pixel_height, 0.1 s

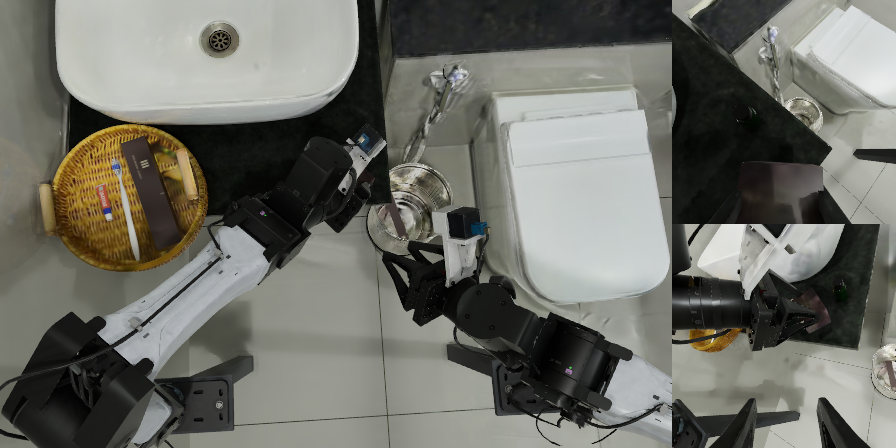R 90 679 79, -61 53 59, 78 50 37, 45. L 24 752 206, 44 76 48, 71 2 -70, 47. Camera 837, 0 98 18, 100 0 0

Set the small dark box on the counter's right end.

R399252173504497505501 L360174058503492499498
